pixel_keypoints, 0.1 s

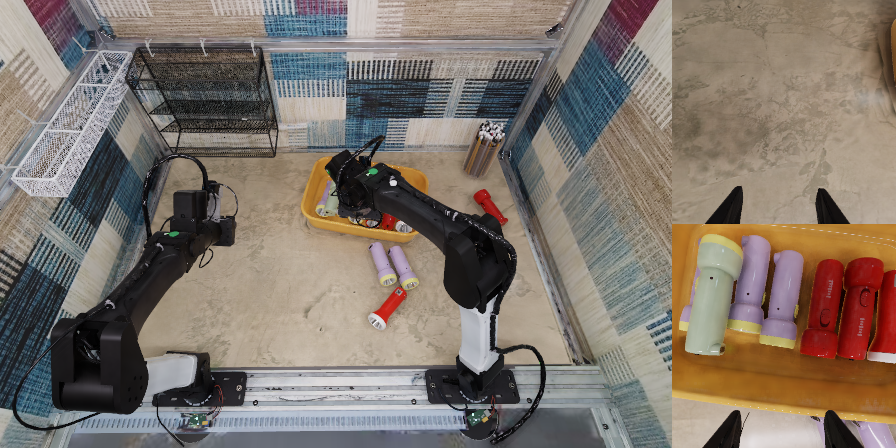R 61 -38 938, 5 10 99, 99 10 -5, 51. L -281 3 910, 6 -17 98, 100 6 -5, 47. Camera 892, -1 -56 -83

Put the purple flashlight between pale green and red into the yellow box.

R536483440513487444544487453 L369516500401503500377500500
